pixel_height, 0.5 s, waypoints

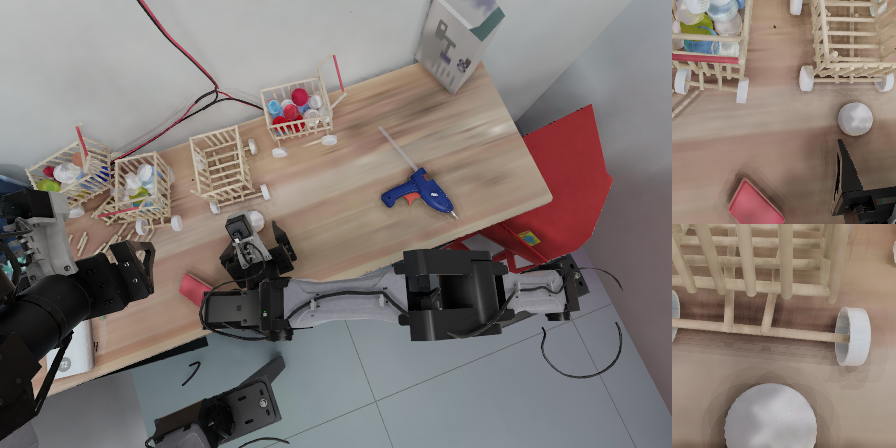R -151 715 138, -26 53 81, 94 -6 34, 73. L -280 486 61, 1 84 54, 96 -16 24, 87. Camera 760, 0 98 21, 100 0 0

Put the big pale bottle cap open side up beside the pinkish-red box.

R251225024498498504501 L115260273500500500499
